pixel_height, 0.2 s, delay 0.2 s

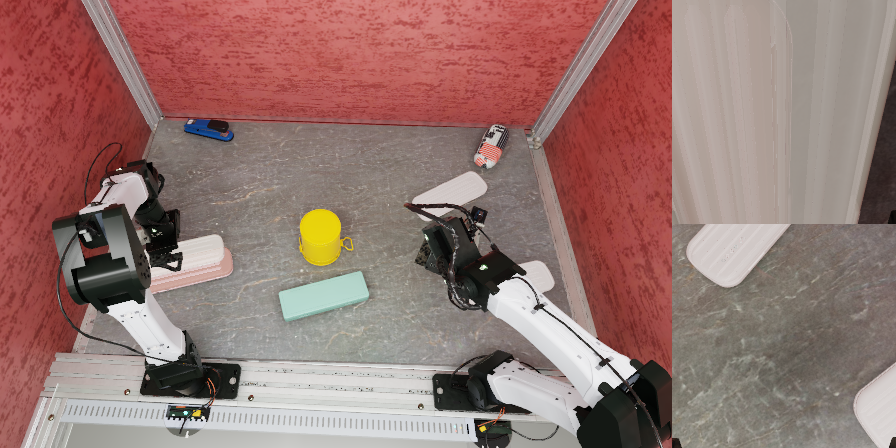R 254 783 383, 18 78 60, 92 8 -39, 94. L -375 874 435, 5 99 -9, -27 10 96, 94. Camera 916, 1 86 51, 100 -1 0

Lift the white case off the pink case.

R504263114491572504501 L176256035495500500501
